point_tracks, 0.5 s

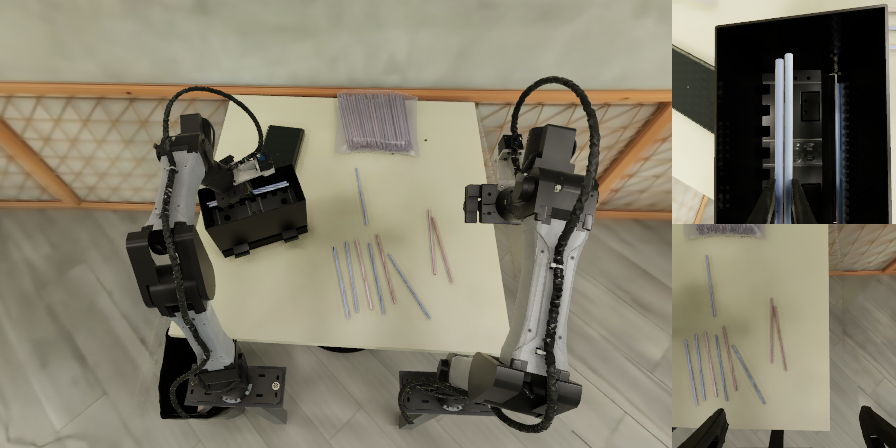R 286 -30 747, 2 2 100, 100 2 -2, 93. L -204 -76 954, 40 21 89, 32 88 -35, 12. Camera 952, -1 -50 -86
0: (521.8, 202.9, 0.627)
1: (461.9, 206.8, 0.748)
2: (524.4, 208.1, 0.746)
10: (214.5, 175.5, 0.847)
11: (250.4, 197.6, 0.949)
12: (246.9, 185.7, 0.960)

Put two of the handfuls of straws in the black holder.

0: (521.8, 203.0, 0.627)
1: (461.9, 206.8, 0.748)
2: (524.4, 208.1, 0.746)
10: (221.3, 188.1, 0.909)
11: (255.8, 213.4, 1.000)
12: (253.0, 203.2, 1.016)
